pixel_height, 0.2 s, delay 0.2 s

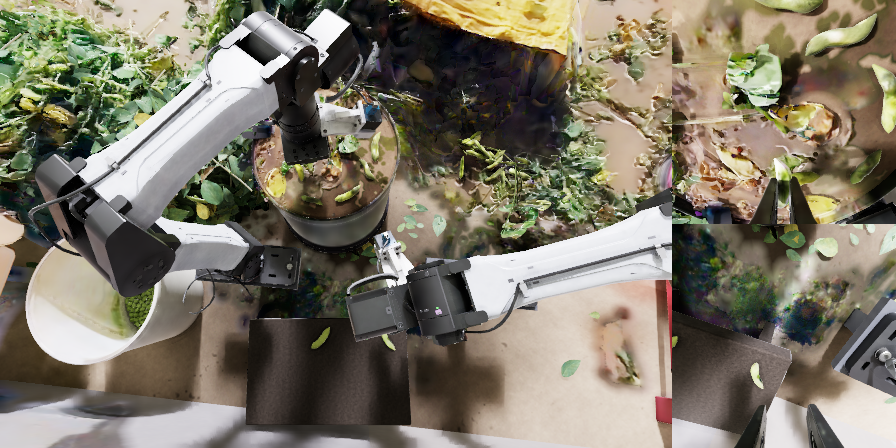R 81 654 11, -4 100 -1, 93 4 36, 29. L -74 566 260, 2 100 2, 16 2 -99, 10. Camera 927, -5 97 23, 100 6 0

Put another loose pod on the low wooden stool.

R418271317501508503501 L298194367493492498498
